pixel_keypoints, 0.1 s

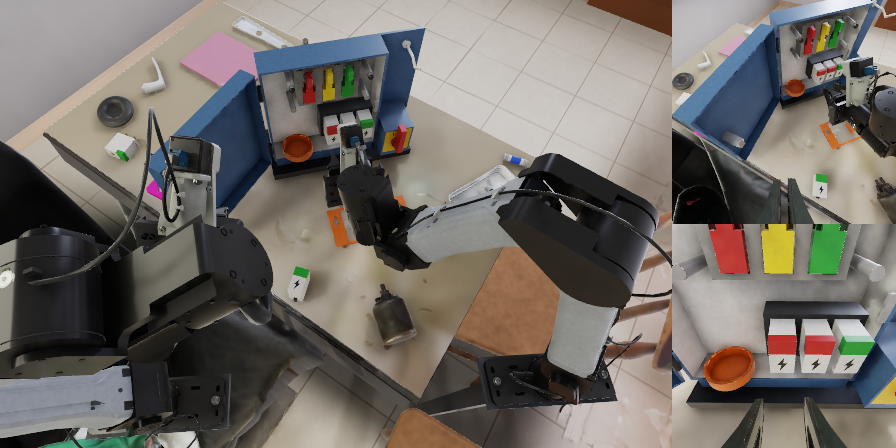R 11 -122 734, -24 -71 66, 97 -22 12, 30. L -133 -9 459, 6 -47 88, 99 12 -1, 7. Camera 693, 2 -47 -88

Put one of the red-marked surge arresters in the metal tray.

R522458504491395502517388503 L336578472391487478372485479
